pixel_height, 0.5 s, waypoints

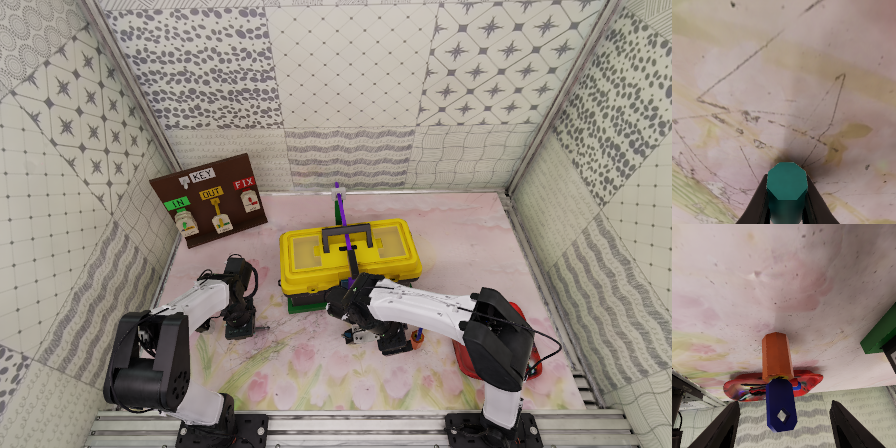R 144 801 300, 49 86 14, -11 -10 99, 67. L -257 878 337, 0 100 0, -13 0 99, 21. Camera 895, -2 78 62, 100 2 0

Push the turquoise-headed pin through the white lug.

R402332095500500499499 L245328016502489500479
